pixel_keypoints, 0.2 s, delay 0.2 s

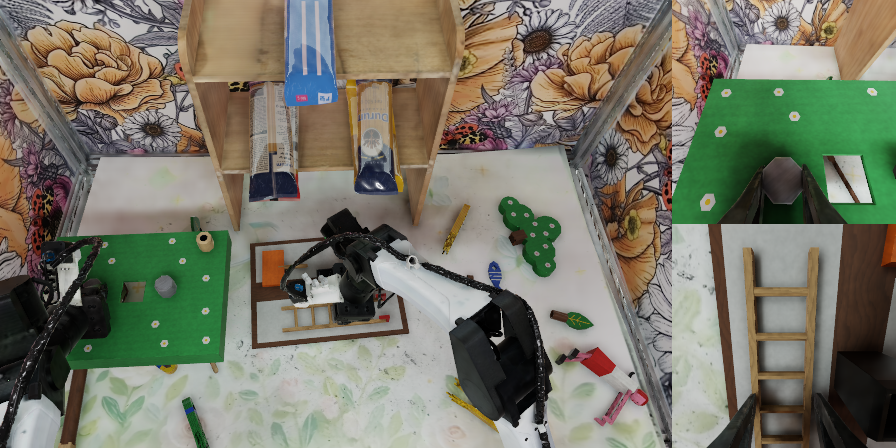R 9 161 959, -27 53 81, -11 -85 52, 47. L -384 105 795, -5 -34 94, 100 -4 4, 28. Camera 926, 1 -53 -85

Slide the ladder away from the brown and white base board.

R525583491508657486503596496 L223661500265599499252599501
